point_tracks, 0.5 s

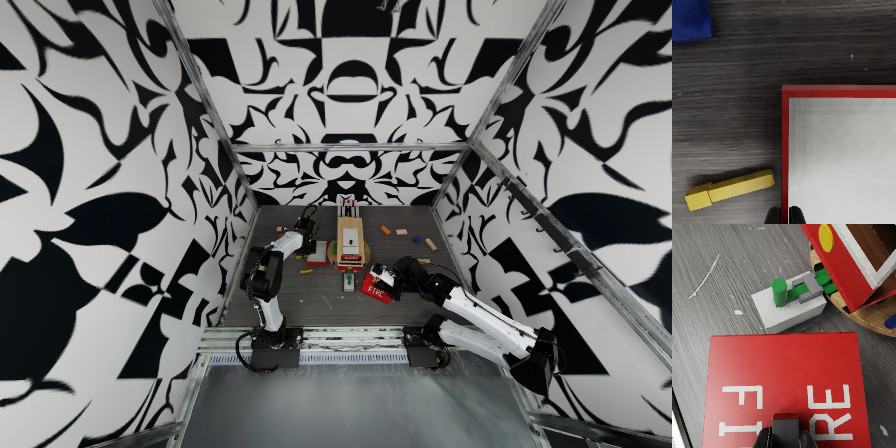R 175 247 767, -58 27 77, 42 -71 57, 12. L -143 139 969, 1 38 93, 100 2 -2, 3. Camera 904, 1 -62 -78
0: (404.7, 284.0, 0.675)
1: (378.1, 288.5, 0.758)
2: (380.4, 281.5, 0.776)
10: (304.1, 244.6, 0.858)
11: (310.2, 251.2, 0.969)
12: (305.8, 251.1, 0.970)

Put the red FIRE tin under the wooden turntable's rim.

0: (404.7, 284.0, 0.675)
1: (378.5, 287.1, 0.761)
2: (379.9, 282.7, 0.772)
10: (304.9, 245.9, 0.871)
11: (310.6, 252.9, 0.980)
12: (306.7, 252.8, 0.981)
